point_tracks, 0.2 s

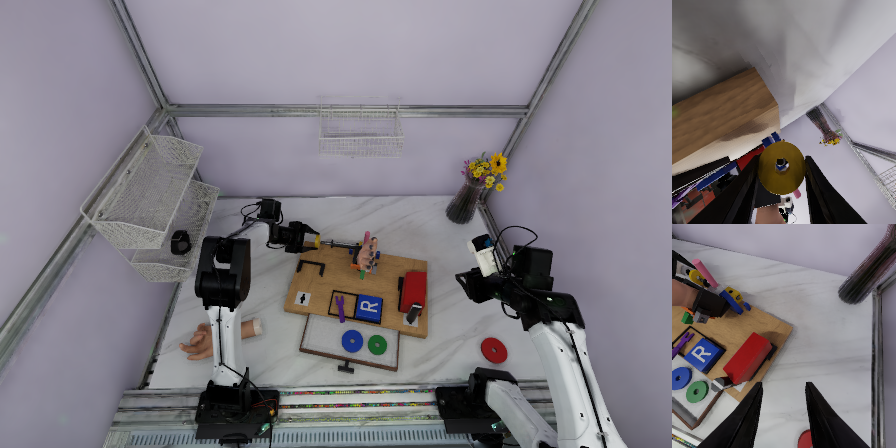R 339 131 758, -25 -8 97, 94 -25 22, 41. L -73 57 996, 80 18 57, 13 -98 12, 46. Camera 883, 1 -63 -77
0: (504.8, 288.4, 0.642)
1: (457.3, 278.4, 0.751)
2: (477.5, 271.6, 0.764)
10: (282.4, 235.4, 0.928)
11: (315.9, 231.3, 1.000)
12: (313.1, 250.6, 0.992)

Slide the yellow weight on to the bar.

0: (504.8, 288.4, 0.642)
1: (457.2, 278.4, 0.751)
2: (477.6, 271.5, 0.764)
10: (282.4, 235.8, 0.928)
11: (315.7, 232.7, 1.001)
12: (313.2, 250.0, 0.993)
